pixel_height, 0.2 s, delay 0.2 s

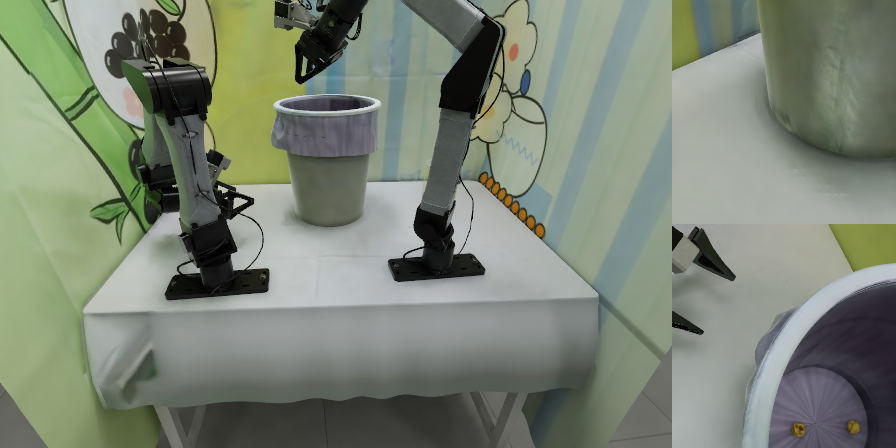R -63 81 785, -52 76 38, 38 -19 90, 49. L -245 369 807, 73 23 64, 66 -2 -75, 92. Camera 457, 0 49 87, 100 0 0

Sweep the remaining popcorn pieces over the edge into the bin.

done
